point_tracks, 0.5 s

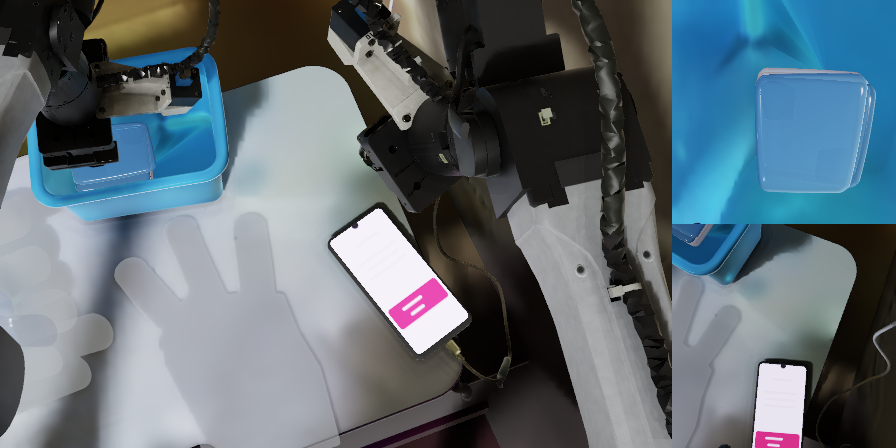R 45 -67 686, -35 -6 94, 75 -62 24, 44. L -241 -98 859, -6 18 98, 15 97 -17, 72. Camera 878, 1 -36 -93
0: (468.1, 132.4, 0.574)
1: (362.7, 163.6, 0.678)
2: (422.7, 114.7, 0.694)
10: (61.2, 82.8, 0.742)
11: (96.3, 169.4, 0.852)
12: (86.5, 79.9, 0.867)

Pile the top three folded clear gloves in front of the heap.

0: (468.1, 132.3, 0.574)
1: (362.4, 163.6, 0.678)
2: (422.9, 114.4, 0.694)
10: (69.5, 93.3, 0.770)
11: (104.4, 179.6, 0.877)
12: (94.6, 94.1, 0.897)
